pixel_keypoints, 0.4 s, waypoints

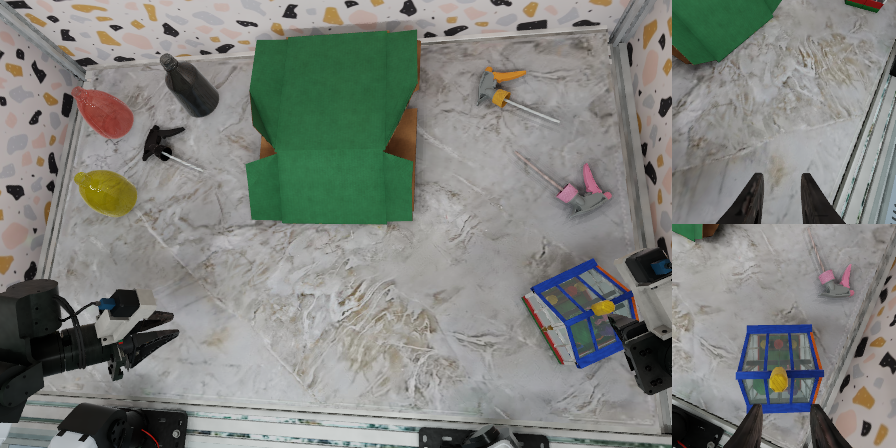R 355 111 564, -2 -22 97, 90 -43 -8, 35. L -260 159 724, 80 -10 59, 45 75 -48, 26. Camera 844, -17 -27 -95

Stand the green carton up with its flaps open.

R849581586760503546806496553 L304510617381533592374509609
